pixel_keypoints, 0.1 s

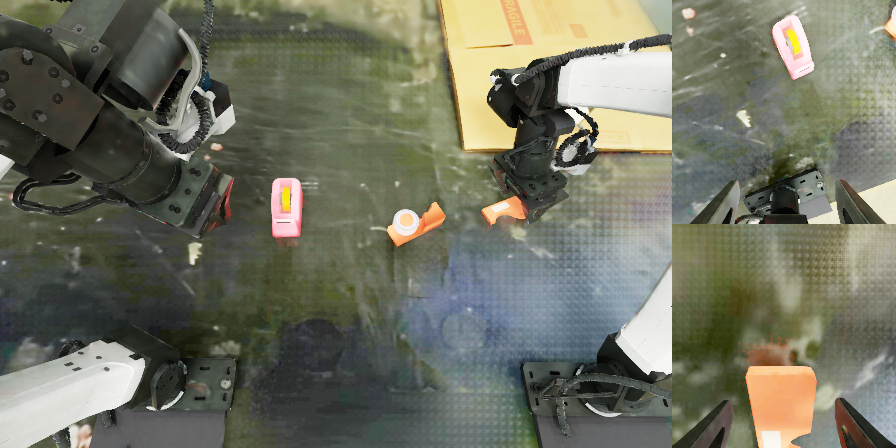R 329 -38 655, 22 60 77, 28 72 -64, 72. L -161 -23 423, 10 25 96, 90 39 -19, 68. Camera 595, 0 -45 -89

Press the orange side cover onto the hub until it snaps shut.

R695394500669444497698493503 L295407500395493499329448501
